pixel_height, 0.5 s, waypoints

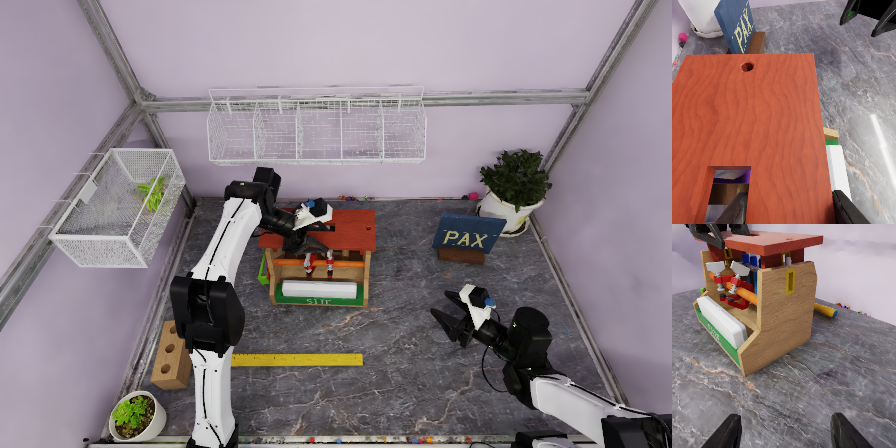R 235 733 360, -72 17 68, 69 0 73, 53. L -42 662 496, 82 58 0, -5 6 -100, 45. Camera 872, -1 77 64, 100 2 0

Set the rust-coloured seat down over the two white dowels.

R443304140500500500499 L323241206495500499485
